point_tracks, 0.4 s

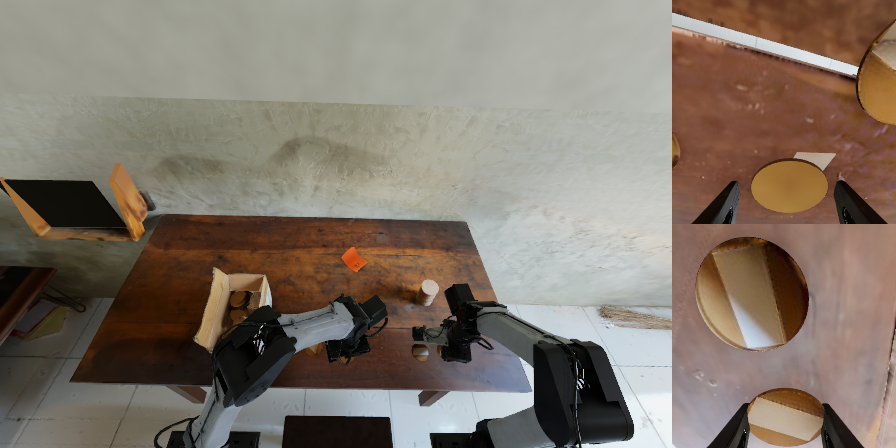R 318 362 831, -3 66 75, 19 -73 65, 48. L 29 365 820, -2 66 75, 97 -16 17, 66. Camera 867, 3 -67 -74
0: (461.2, 334.4, 0.741)
1: (447.0, 362.2, 0.809)
2: (445.7, 338.1, 0.853)
10: (348.2, 336.7, 0.730)
11: (360.6, 348.9, 0.827)
12: (331.3, 356.0, 0.813)

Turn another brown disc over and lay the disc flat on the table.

0: (461.0, 334.1, 0.741)
1: (446.9, 361.3, 0.811)
2: (445.6, 338.2, 0.853)
10: (348.2, 336.7, 0.730)
11: (360.2, 349.0, 0.827)
12: (331.7, 355.9, 0.813)
